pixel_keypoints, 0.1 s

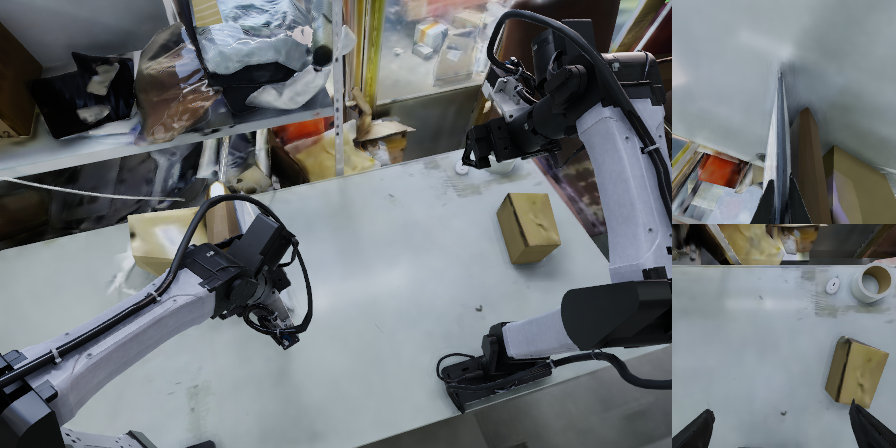R 262 -118 669, -15 14 98, 95 -24 18, 92. L -128 113 739, 3 18 98, -84 54 -7, 7. Camera 798, 0 -56 -83

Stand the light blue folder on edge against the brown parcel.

R702354500 L411592497424597498433588497
